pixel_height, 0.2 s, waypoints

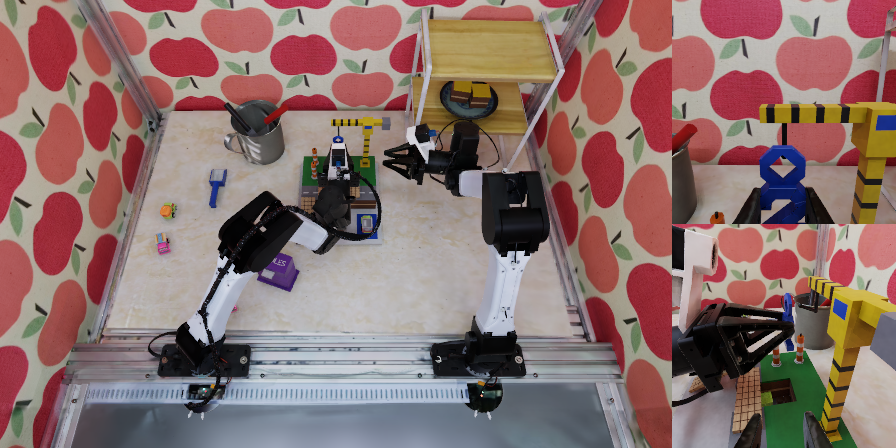R 120 809 633, -98 8 18, 18 0 98, 28. L -6 798 654, 0 -18 98, 100 0 0, 29. Camera 968, -1 87 48, 100 1 0

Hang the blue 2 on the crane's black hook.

R389158159500500500501 L339148169499501500488
